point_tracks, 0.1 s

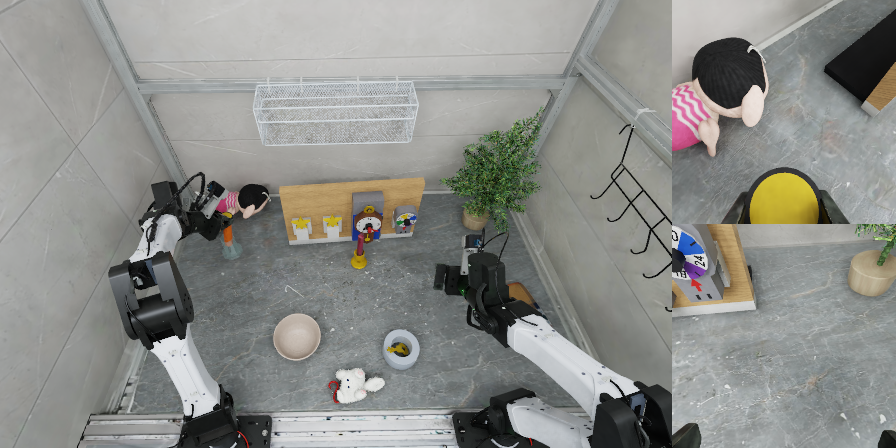R 308 112 864, 0 -29 96, 100 4 1, 94. L -319 -14 972, 43 -9 90, 80 50 -33, 38. Camera 879, -1 -65 -76
0: (474.9, 290.0, 0.749)
1: (434.2, 266.9, 0.863)
2: (478.6, 268.7, 0.865)
10: (190.9, 222.5, 0.864)
11: (232.0, 224.1, 0.962)
12: (218.0, 214.1, 0.982)

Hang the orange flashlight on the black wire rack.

10: (190.6, 222.0, 0.862)
11: (229.8, 222.1, 0.963)
12: (219.5, 214.7, 0.976)
